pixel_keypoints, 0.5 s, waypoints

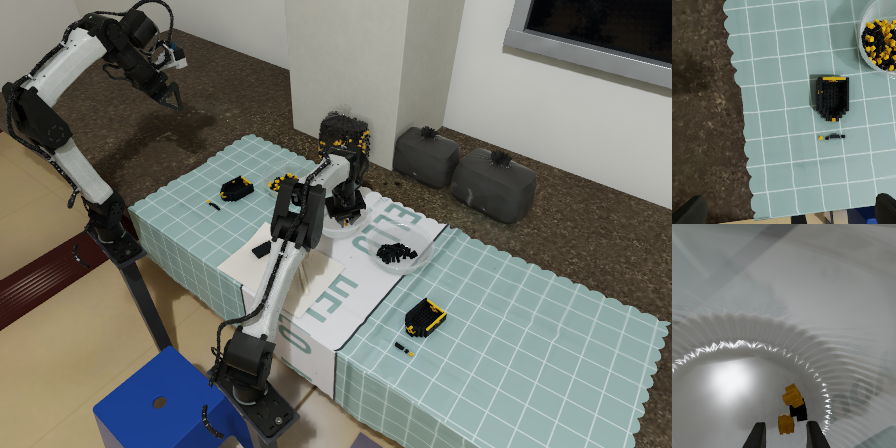R 29 -5 1321, 6 61 79, 96 -26 13, 22. L -443 -329 1238, 33 43 84, 71 47 -53, 94. Camera 921, 0 -73 -69

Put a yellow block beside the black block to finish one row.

R508456500507498501513497499 L303268500346326500323305500
